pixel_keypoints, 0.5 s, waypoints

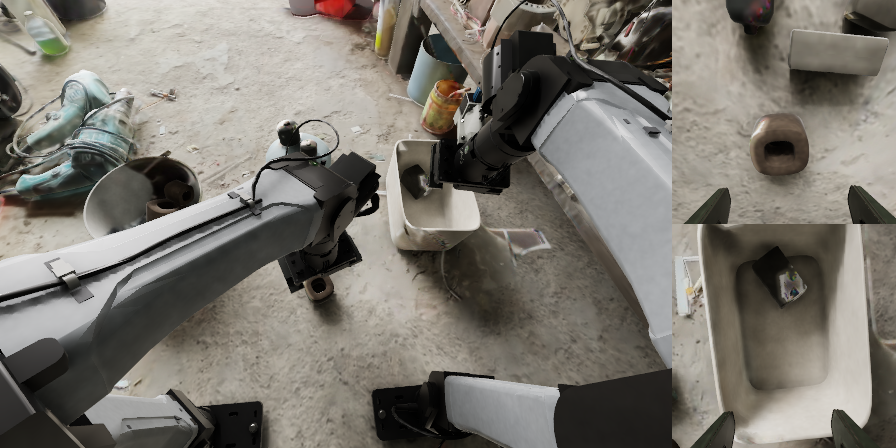R 197 -74 476, 0 15 99, 99 11 -2, 60. L -29 81 489, -3 46 89, 90 -38 22, 75. Camera 557, 4 -49 -87

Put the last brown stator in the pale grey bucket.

R657387472592426480641432481 L481539511507563509456599500
